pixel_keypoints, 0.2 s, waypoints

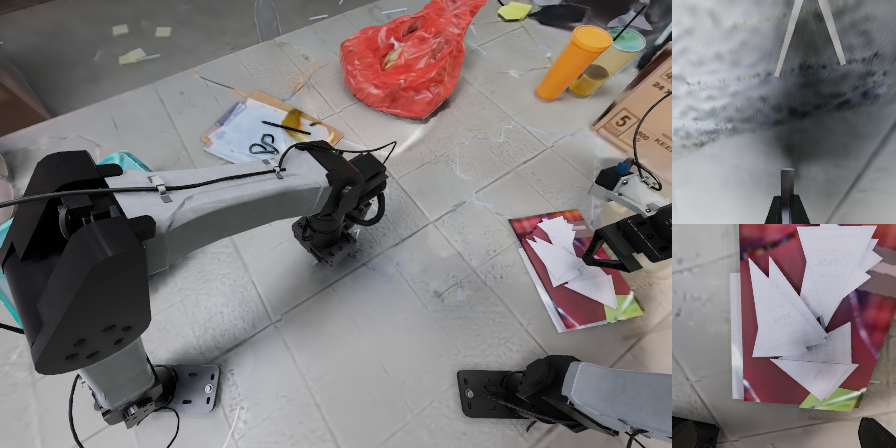R 460 45 453, 0 44 90, 95 -27 13, 92. L -28 60 547, -8 49 87, 71 63 -30, 6. Camera 558, 0 -43 -90

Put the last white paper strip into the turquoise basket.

R858491500747556499804525501 L491478407497529435489519433
